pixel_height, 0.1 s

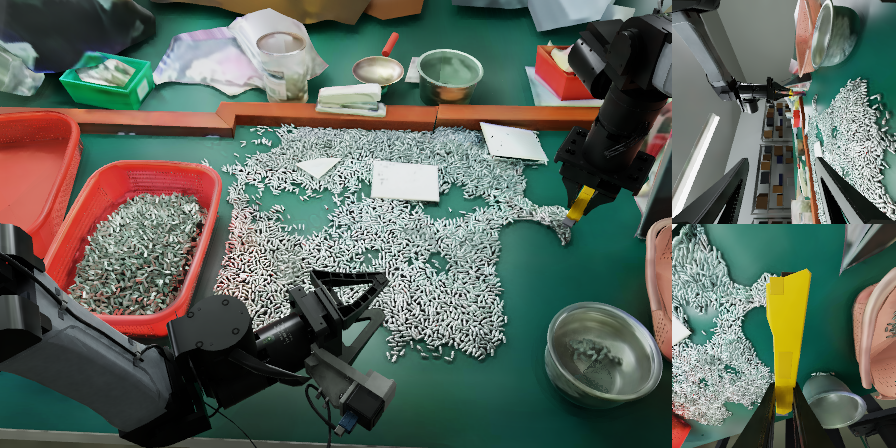R 317 555 511, -1 100 4, 82 3 -57, 18. L 37 529 345, 87 0 50, 0 100 0, 69. Camera 687, -1 76 65, 100 1 0

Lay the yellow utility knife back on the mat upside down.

R593222075494467498482 L371307154500500501501
